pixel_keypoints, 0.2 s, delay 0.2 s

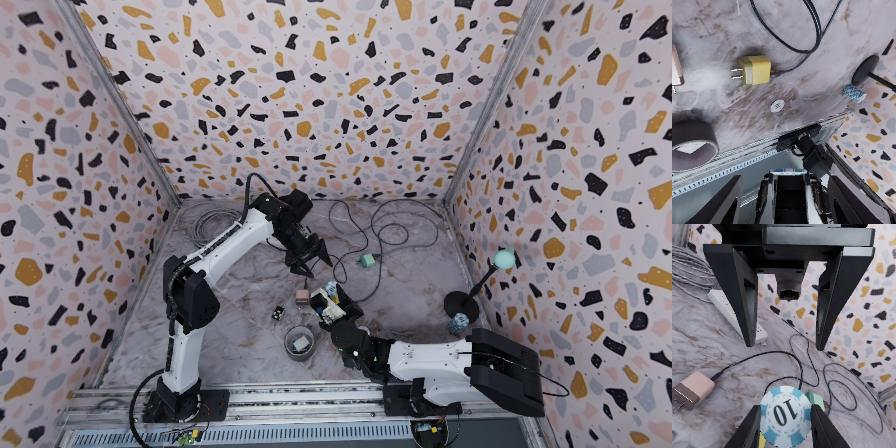R -8 185 776, -28 -64 72, 80 -57 -20, 38. L -45 125 799, 55 69 46, 83 -52 -22, 63. Camera 887, 3 -65 -76

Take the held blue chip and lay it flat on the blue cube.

R505658501486603496500589496 L457528507497558504471582505
